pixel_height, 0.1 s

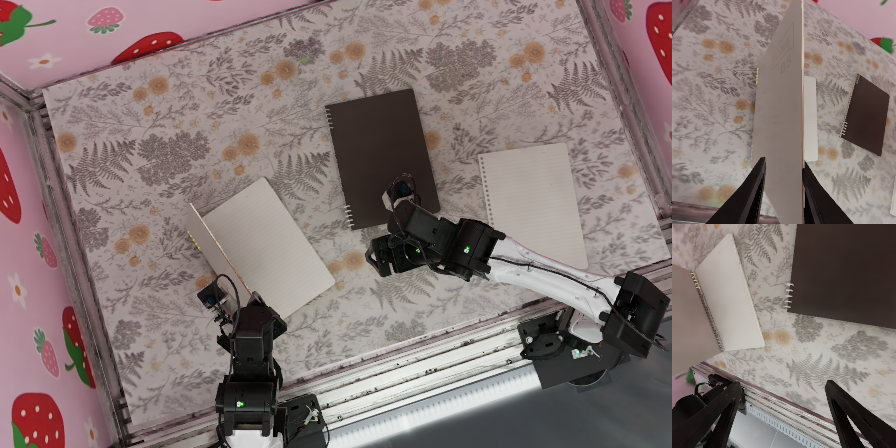R 101 1295 100, -45 89 1, 85 43 29, 87. L -149 1256 2, -15 80 59, 78 -26 56, 35. Camera 1422, 0 99 11, 100 0 0

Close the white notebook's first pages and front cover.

R367250138497496511499 L251303164504502494501
